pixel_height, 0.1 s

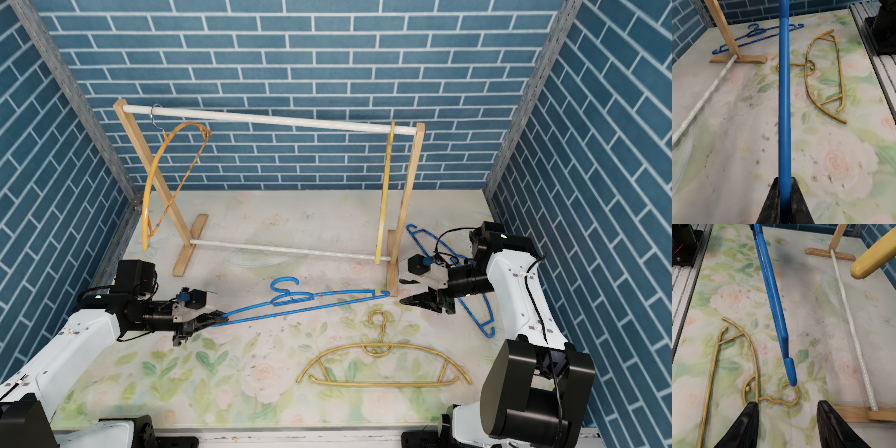R 147 664 389, -81 57 14, 7 -15 99, 41. L -232 720 357, 87 46 20, 14 15 -98, 7. Camera 881, 1 76 65, 100 -1 0

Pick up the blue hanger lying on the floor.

R421292205481516486501 L213306192493472500493
